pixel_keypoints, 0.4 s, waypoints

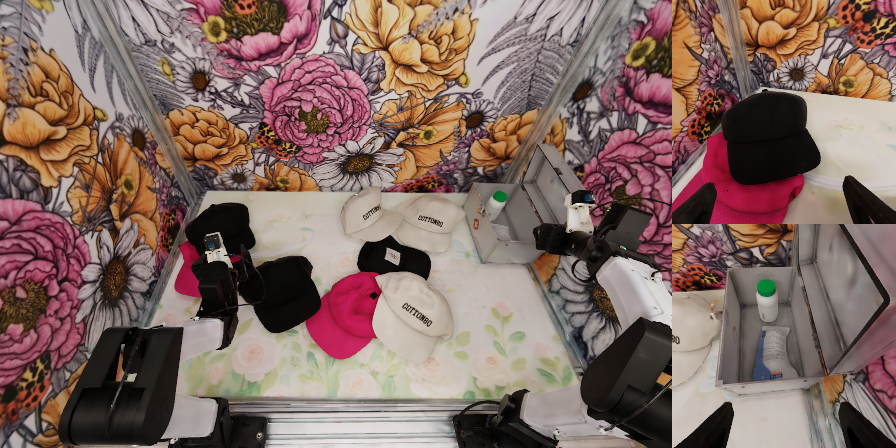R 545 22 738, 15 -22 96, 99 9 -13, 76. L -297 77 782, -30 -57 77, 95 -22 21, 93. Camera 795, 0 -64 -76

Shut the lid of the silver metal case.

R774545453719506454769510440 L389592500
